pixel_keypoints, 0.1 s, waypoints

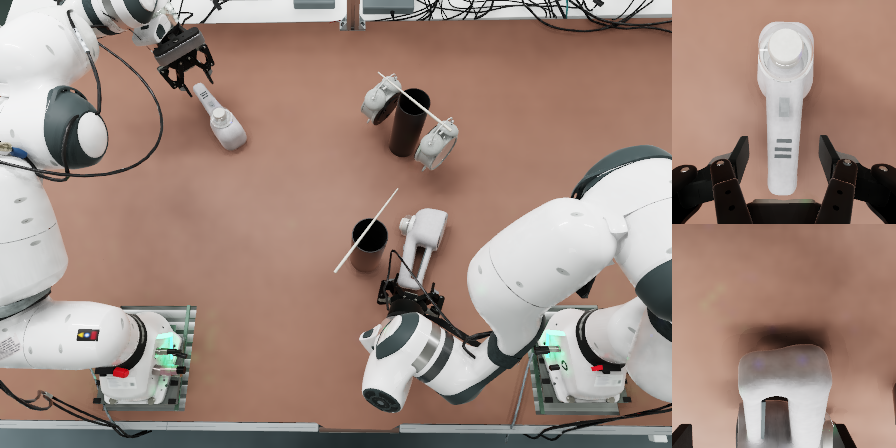R 193 138 979, 32 -47 82, -94 -23 24, 84. L -374 -377 1107, 24 57 79, -80 58 -17, 65. Camera 1041, -2 -32 -95

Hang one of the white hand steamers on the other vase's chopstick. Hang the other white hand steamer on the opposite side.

R565628505594589507555573504 L342235493351307494380282495
